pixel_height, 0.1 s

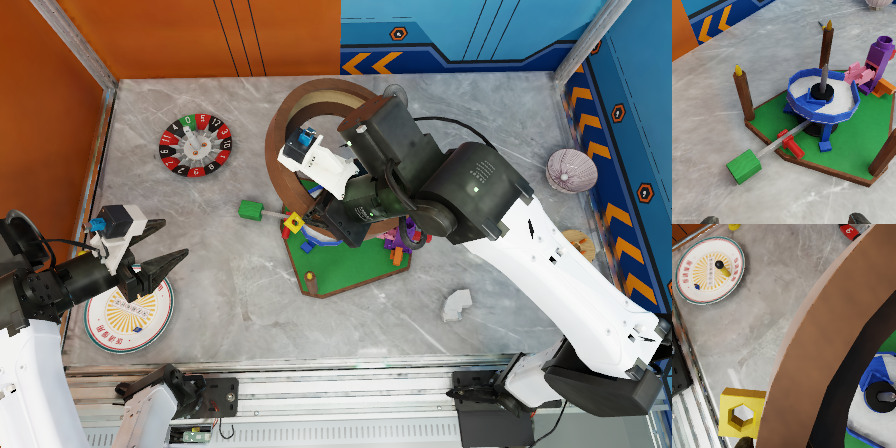R -28 510 213, -65 75 14, 42 21 89, 18. L -247 560 190, 68 43 59, 65 3 -76, 56. Camera 837, 0 93 36, 100 0 0

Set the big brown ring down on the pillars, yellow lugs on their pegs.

R316228284504488477482 L172243272495502497499
